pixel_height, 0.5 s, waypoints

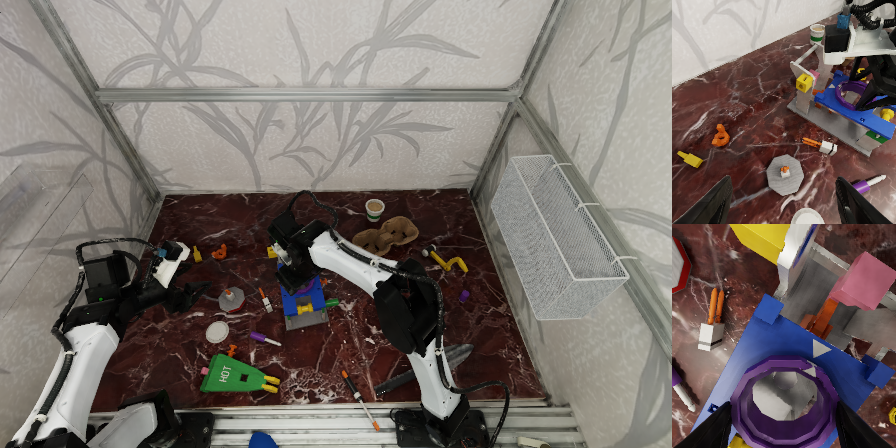R -96 786 453, -18 96 20, 73 0 69, 75. L -326 690 405, 55 50 67, 77 0 -64, 74. Camera 892, 0 78 63, 100 0 0

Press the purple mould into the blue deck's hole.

R299277114502500502511 L200278187482492511465
